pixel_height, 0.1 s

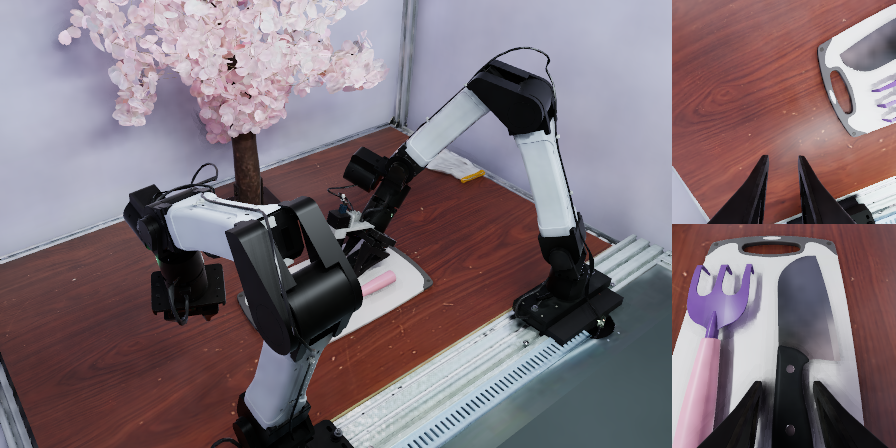R 24 767 933, -51 75 -43, -63 2 78, 51. L -217 668 690, -5 95 32, 98 -1 19, 31. Camera 788, 0 58 81, 100 0 0

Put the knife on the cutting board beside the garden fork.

R348262026501500499501 L196315120500500500501
